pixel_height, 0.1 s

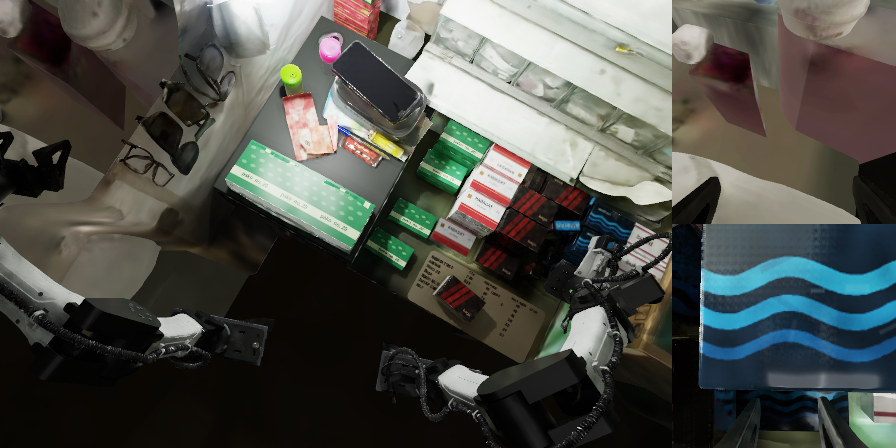R 477 906 73, 20 88 42, 88 3 -47, 41. L -482 653 262, 15 56 82, 99 -2 -17, 94. Camera 951, 0 98 19, 100 0 0

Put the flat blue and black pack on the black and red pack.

R564272035500500497499 L035143298
